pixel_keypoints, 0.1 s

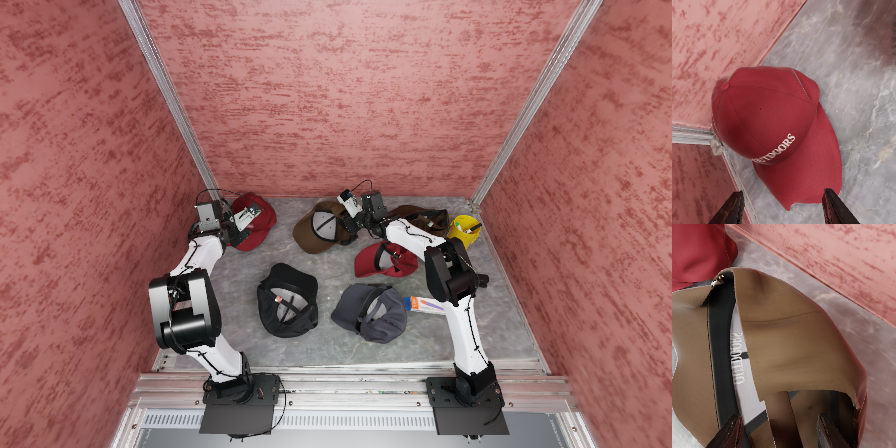R 28 -21 1013, -60 -7 79, 68 -56 47, 40. L -320 2 927, 10 -18 98, 64 77 8, 45. Camera 890, 1 -63 -77

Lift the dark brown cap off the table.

R527497513499503509512488515 L391498481424507468409484490
